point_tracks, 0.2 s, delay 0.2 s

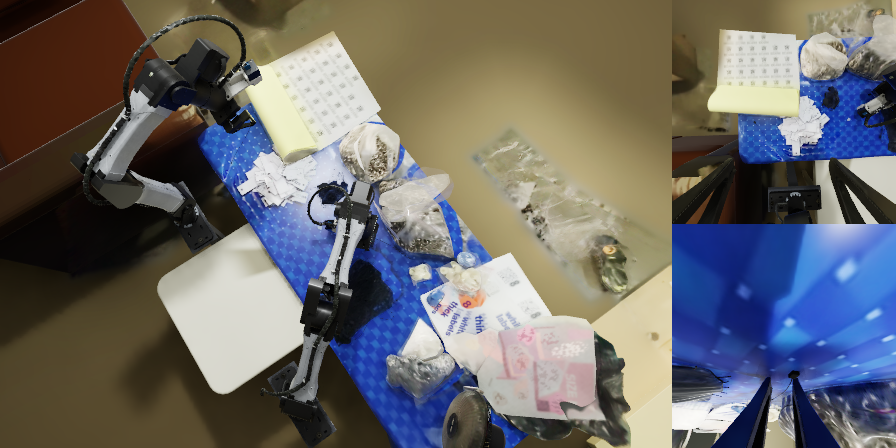R 102 45 1267, 35 32 88, 28 -93 22, 23. L -225 -277 1038, 40 -3 91, 53 83 -20, 93. Camera 1256, 0 -24 -97
0: (358.7, 226.8, 1.161)
1: (369.3, 246.6, 1.262)
2: (373.2, 232.7, 1.272)
10: (207.3, 95.2, 0.928)
11: (252.9, 125.8, 1.027)
12: (229.9, 88.9, 1.050)

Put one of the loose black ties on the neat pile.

0: (357.5, 227.3, 1.165)
1: (368.3, 243.8, 1.269)
2: (370.3, 236.5, 1.274)
